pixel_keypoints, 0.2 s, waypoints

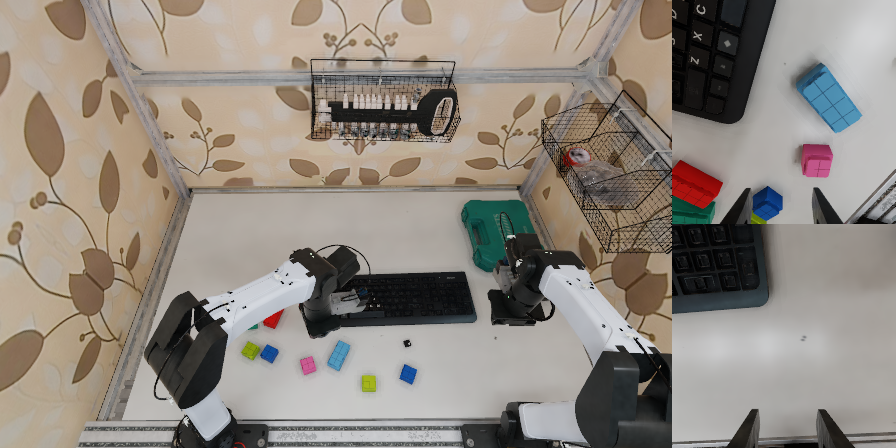R 381 221 833, 3 61 79, 100 2 -5, 35. L -37 237 837, 1 63 77, 38 71 -59, 36. Camera 905, -1 -63 -78

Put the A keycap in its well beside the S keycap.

R688615506654652500680652503 L498620508499671508497641506
